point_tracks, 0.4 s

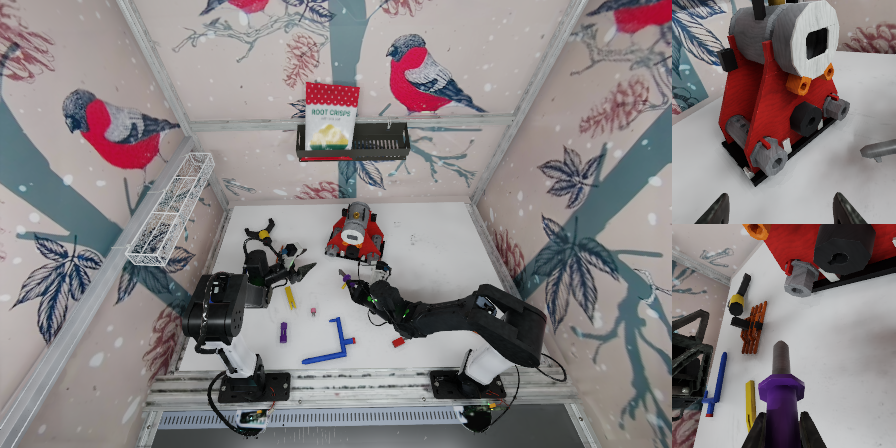R 51 198 864, -58 -27 77, 65 42 64, 18. L -97 117 902, 80 -33 50, 56 69 -45, 59. Camera 897, -2 -64 -77
0: (376.6, 302.0, 0.772)
1: (347.7, 282.2, 0.852)
2: (354.7, 285.4, 0.876)
10: (276.1, 272.6, 0.842)
11: (313.9, 266.7, 0.884)
12: (302.1, 249.5, 0.920)

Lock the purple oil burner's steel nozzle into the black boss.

0: (356.7, 311.7, 0.808)
1: (346.5, 277.7, 0.883)
2: (348.2, 281.2, 0.901)
10: (276.1, 272.8, 0.852)
11: (313.5, 267.2, 0.894)
12: (301.6, 250.7, 0.933)
